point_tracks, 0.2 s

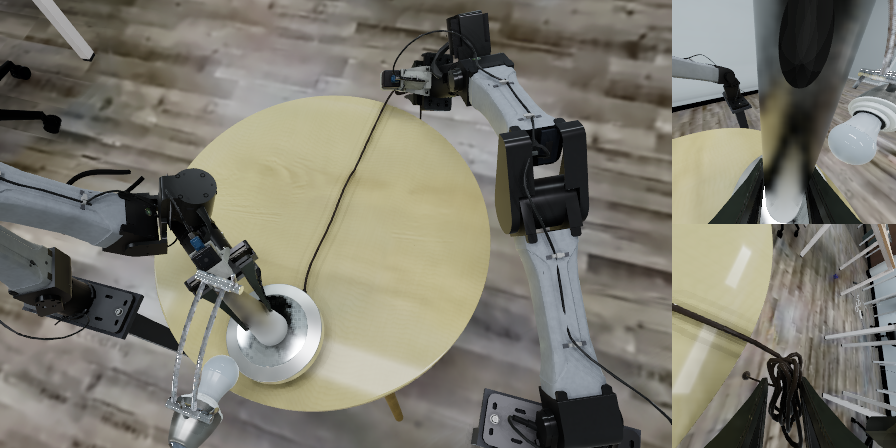R 149 -275 949, -46 -15 87, 0 -98 -17, 34. L -114 127 660, 60 76 -24, -80 58 -17, 39. Camera 774, -13 -41 -90
0: (450.7, 80.4, 0.844)
1: (410.1, 100.9, 0.954)
2: (410.9, 73.0, 0.944)
10: (208.2, 248.0, 0.688)
11: (236.8, 327.7, 0.655)
12: (271.9, 301.8, 0.665)

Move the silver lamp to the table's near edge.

0: (450.2, 81.5, 0.849)
1: (410.1, 95.6, 0.956)
2: (410.1, 82.1, 0.952)
10: (210.4, 250.2, 0.696)
11: (243.6, 325.8, 0.665)
12: (269.1, 306.9, 0.673)
